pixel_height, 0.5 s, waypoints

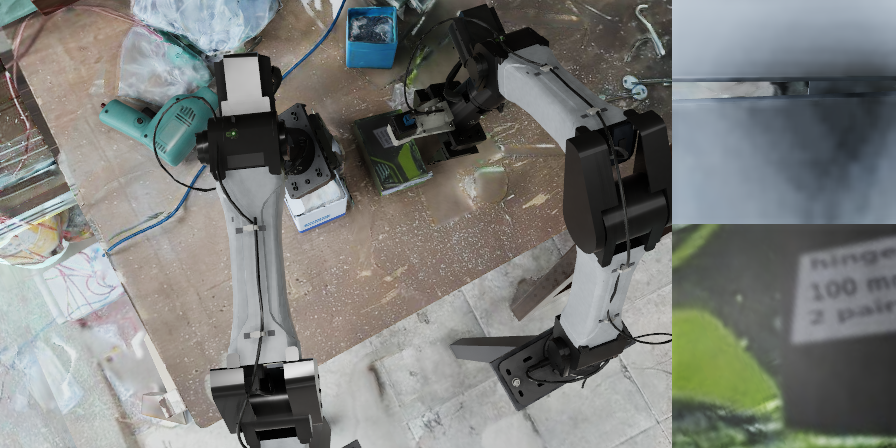R 142 966 316, -45 87 -19, -37 2 93, 71. L -4 815 248, 50 83 24, -39 -3 92, 27. Camera 986, 0 98 18, 100 0 0

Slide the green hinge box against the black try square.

R424139022500501501499 L333159157496503498473
